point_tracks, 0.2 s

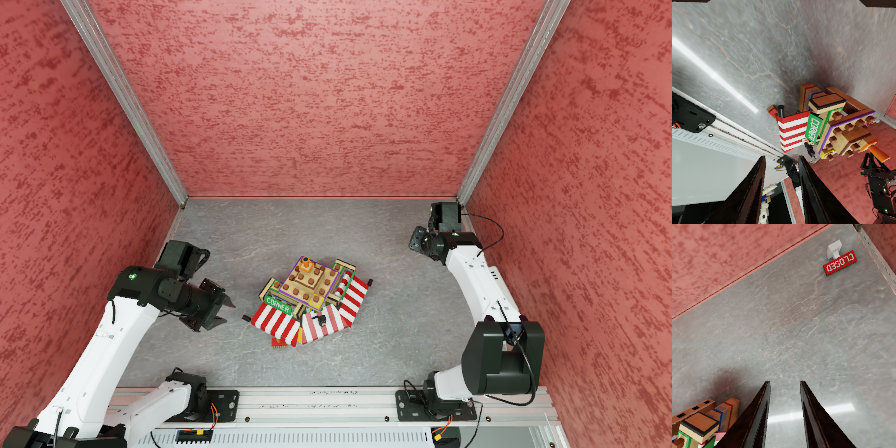R 249 57 882, -6 5 100, 92 39 4, 31. L -264 214 717, 36 46 81, 46 -85 27, 34. Camera 893, 1 -63 -77
0: (435.7, 243.9, 0.763)
1: (412.0, 239.7, 0.881)
2: (427.6, 246.4, 0.883)
10: (188.8, 300.0, 0.620)
11: (233.1, 302.1, 0.725)
12: (220.5, 322.9, 0.710)

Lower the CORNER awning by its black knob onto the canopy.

0: (437.3, 242.0, 0.753)
1: (414.6, 235.1, 0.873)
2: (430.8, 242.1, 0.874)
10: (187.4, 308.3, 0.647)
11: (238.3, 304.1, 0.738)
12: (228.9, 324.0, 0.734)
